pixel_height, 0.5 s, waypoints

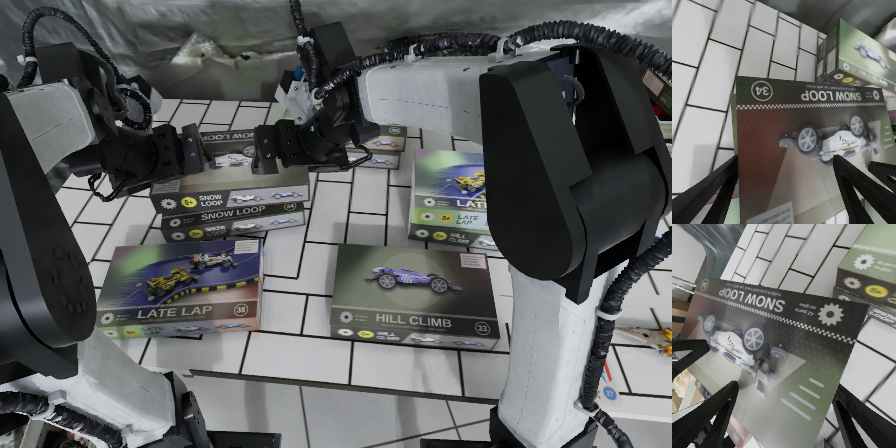R -83 437 482, -57 77 30, 79 40 47, 94. L -237 427 466, 24 77 59, 95 -32 4, 94. Camera 558, -1 77 64, 100 1 0

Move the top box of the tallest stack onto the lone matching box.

R256161124509494507500 L192174122505510489500
